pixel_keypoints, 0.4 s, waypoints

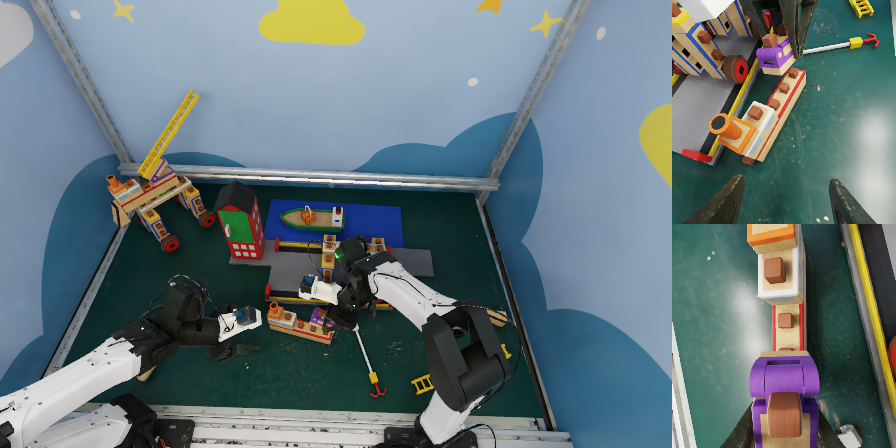R -17 233 865, -50 62 60, 22 -58 78, 31. L -185 246 811, 72 23 65, 20 83 -52, 61. Camera 901, 3 -62 -78

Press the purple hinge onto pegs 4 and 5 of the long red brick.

R517610503489651518491641490 L367661501420693497417635503
